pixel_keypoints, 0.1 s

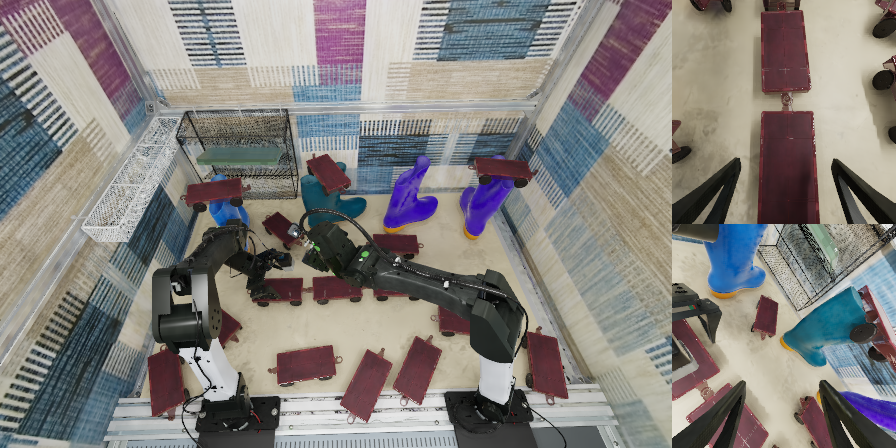R -50 43 818, -37 -26 89, 53 -85 -3, 75. L -168 169 889, 59 51 62, 1 77 -64, 92. Camera 879, -2 -63 -78

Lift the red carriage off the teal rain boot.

R486525470476499485497467444 L411558489441613487445557493
